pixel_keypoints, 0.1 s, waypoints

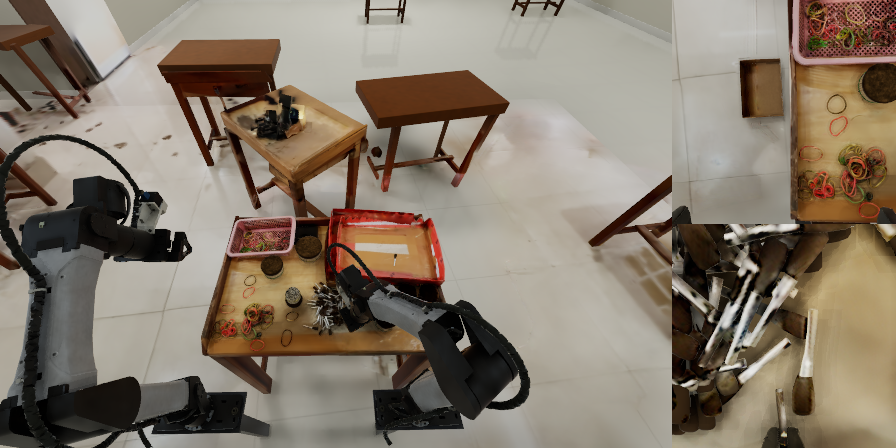R 57 284 809, -10 50 86, 87 -38 32, 6. L -390 60 623, 0 21 98, 100 -1 0, 93. Camera 816, 0 -65 -76

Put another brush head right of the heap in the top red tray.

R527623483517640487522636483 L294528500
